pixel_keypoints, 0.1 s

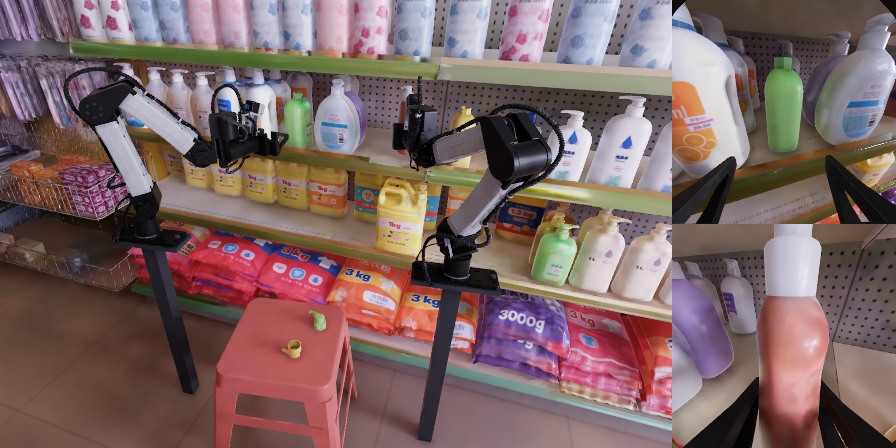R 206 -274 1183, -2 -46 89, 100 -3 0, 53. L -188 -267 1210, 57 -42 71, 82 28 -49, 93. Camera 774, 0 -86 -51

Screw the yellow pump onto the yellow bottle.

R577377502563352494574352496 L408383500453372498423362502
